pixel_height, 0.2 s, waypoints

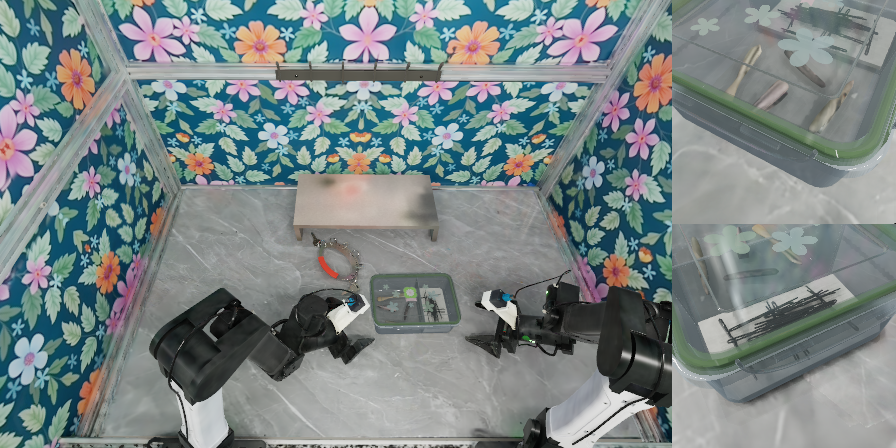R 328 848 396, -77 51 38, 44 1 90, 92. L 54 845 387, 75 50 43, 50 0 -87, 90. Camera 886, 0 78 63, 100 0 0

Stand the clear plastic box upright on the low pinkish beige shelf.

R476322037500500500501 L358326036499499501502
